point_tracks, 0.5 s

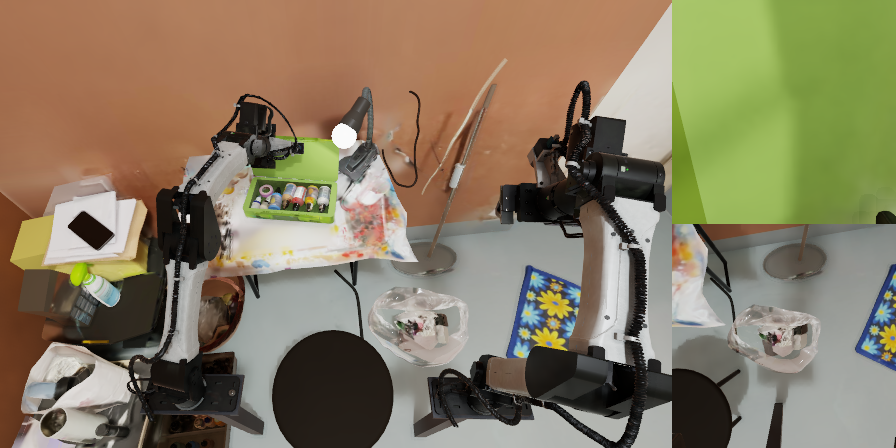R 359 -24 673, 3 12 99, 100 4 -4, 94. L -196 -226 1032, 6 -21 98, -4 98 21, 73. Camera 855, -2 -57 -82
0: (563.6, 199.5, 0.554)
1: (494.8, 210.1, 0.675)
2: (556.1, 212.3, 0.671)
10: (257.4, 146.1, 0.915)
11: (268.6, 162.5, 1.042)
12: (268.8, 129.7, 1.022)

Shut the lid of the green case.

0: (563.6, 199.6, 0.554)
1: (494.8, 210.1, 0.675)
2: (556.1, 212.4, 0.671)
10: (254.6, 154.5, 0.898)
11: (267.3, 166.1, 1.023)
12: (267.3, 138.7, 1.005)
